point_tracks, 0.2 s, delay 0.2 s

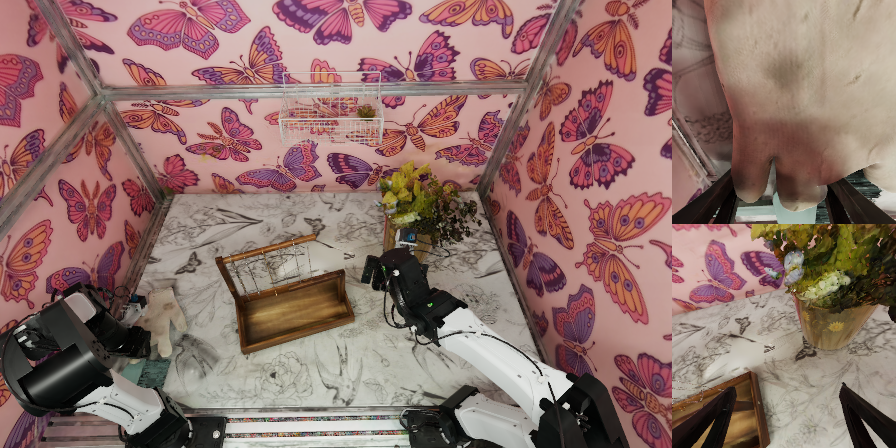R 128 94 815, -7 -31 95, 98 16 13, 95. L -514 324 859, 2 64 77, 100 5 -7, 69. Camera 885, -1 -63 -77
0: (401.7, 287.2, 0.701)
1: (365.9, 259.3, 0.807)
2: (411.8, 266.5, 0.822)
10: (108.4, 332.7, 0.768)
11: (150.4, 352.9, 0.856)
12: (116.8, 350.1, 0.862)

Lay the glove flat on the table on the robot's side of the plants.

0: (395.6, 277.9, 0.671)
1: (357.7, 251.1, 0.776)
2: (404.8, 260.0, 0.795)
10: (107.0, 330.4, 0.700)
11: (140.6, 347.2, 0.800)
12: (120.5, 343.7, 0.800)
